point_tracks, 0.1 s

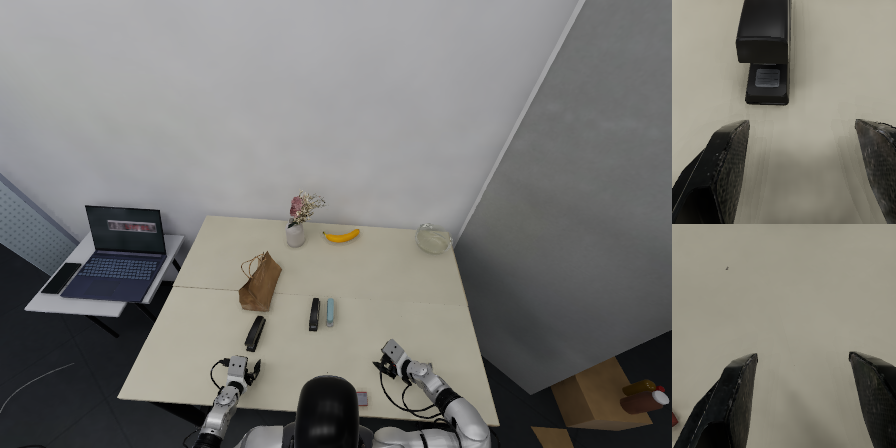R 142 434 943, -62 5 78, 63 -55 54, 45. L -285 456 960, 12 -27 95, 99 11 -9, 53. Camera 1057, 2 -68 -74
0: (409.7, 369.5, 0.849)
1: (374.0, 365.1, 0.925)
2: (385.0, 349.1, 0.960)
10: (234.0, 390.6, 0.845)
11: (261.0, 362.6, 0.956)
12: (240.0, 359.3, 0.963)

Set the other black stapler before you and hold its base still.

0: (409.7, 369.5, 0.848)
1: (373.9, 365.2, 0.925)
2: (385.0, 349.1, 0.960)
10: (230.5, 388.1, 0.849)
11: (257.9, 360.3, 0.960)
12: (236.6, 356.7, 0.966)
